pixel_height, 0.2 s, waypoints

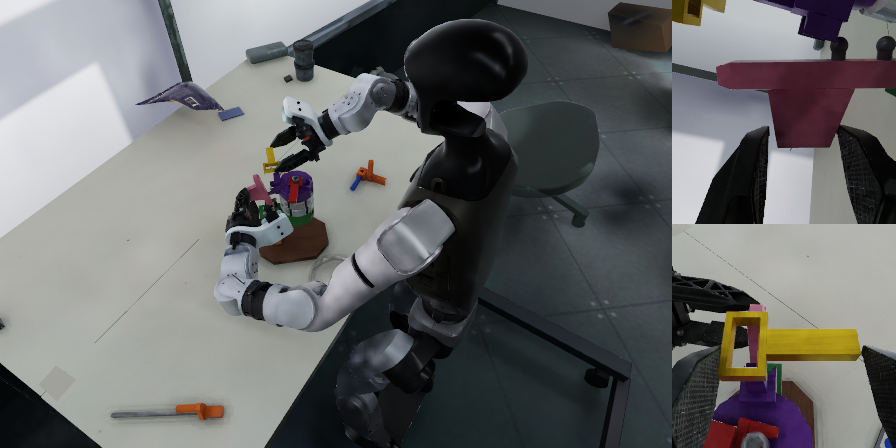R -113 583 651, -86 49 -16, -19 0 98, 64. L -168 651 605, -3 1 100, 24 97 0, 32. Camera 825, 0 77 64, 100 0 0

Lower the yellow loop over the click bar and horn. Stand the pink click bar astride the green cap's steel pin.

R277157242500500500487 L252196175502502502488
